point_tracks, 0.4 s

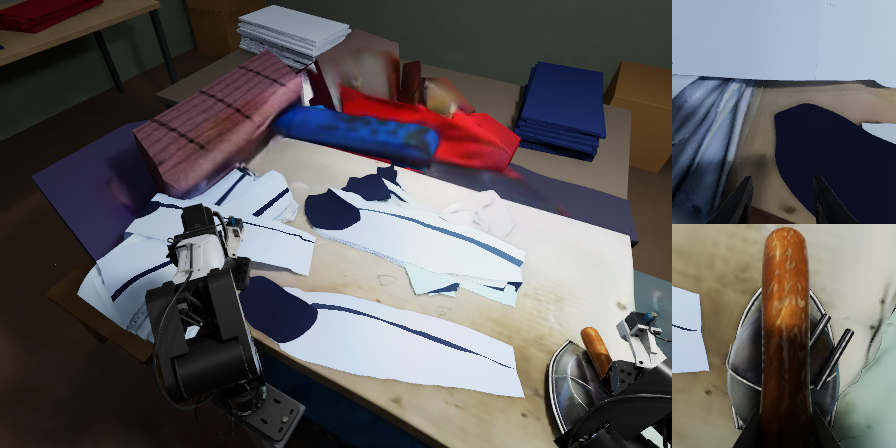R 480 283 662, 0 40 92, 98 18 -8, 31. L -222 123 861, 7 33 94, 99 10 -10, 45. Camera 775, 0 -70 -72
0: (670.6, 387.7, 0.552)
1: (599.4, 384.9, 0.664)
2: (630.3, 391.4, 0.660)
10: (217.7, 266.6, 0.748)
11: (250.6, 280.6, 0.857)
12: (222.9, 277.3, 0.864)

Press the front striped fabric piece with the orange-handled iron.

0: (679.6, 380.2, 0.540)
1: (618.1, 374.9, 0.654)
2: (630.7, 377.1, 0.652)
10: (217.7, 266.7, 0.748)
11: (250.6, 280.7, 0.857)
12: (222.9, 277.4, 0.864)
